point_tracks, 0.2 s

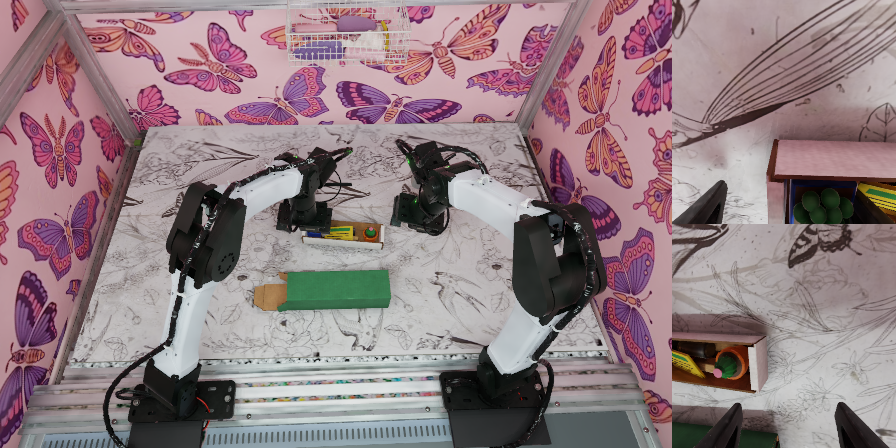R 162 2 941, -21 33 92, 97 22 14, 60. L -73 16 1007, 0 47 88, 100 8 -4, 78. Camera 877, 0 -54 -84
0: (428.1, 205.5, 0.830)
1: (389.9, 221.0, 0.935)
2: (422.8, 228.6, 0.946)
10: (302.9, 205.3, 0.901)
11: (326.1, 232.1, 1.005)
12: (286.5, 228.9, 1.009)

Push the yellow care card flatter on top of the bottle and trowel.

0: (428.2, 205.6, 0.830)
1: (390.0, 221.0, 0.935)
2: (422.7, 228.6, 0.946)
10: (300.9, 205.5, 0.903)
11: (325.0, 232.7, 1.005)
12: (285.3, 229.7, 1.010)
